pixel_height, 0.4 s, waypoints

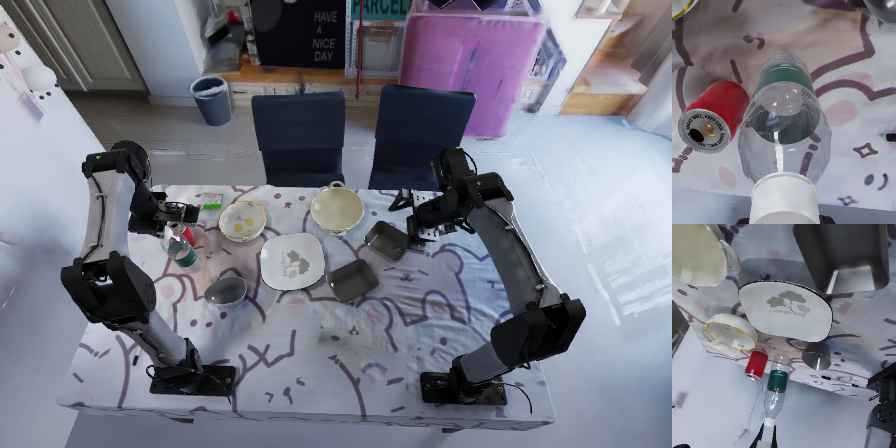R 138 678 460, -58 79 20, 5 28 -96, 91. L -436 731 493, -5 100 8, 2 8 -100, 30. Camera 963, 0 82 57, 100 0 0

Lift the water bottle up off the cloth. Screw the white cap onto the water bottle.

R397228284500500499501 L160233236494502500488
